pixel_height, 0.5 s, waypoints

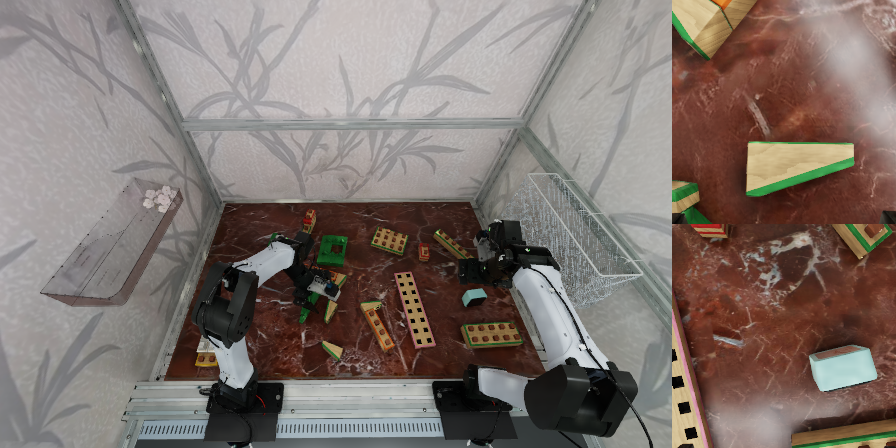R 392 701 386, 5 94 35, 99 -1 -11, 84. L -48 816 372, 50 83 -24, -48 4 -87, 84. Camera 886, -1 77 64, 100 1 0

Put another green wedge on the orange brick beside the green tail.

R475276189500498502499 L323302070495501501501
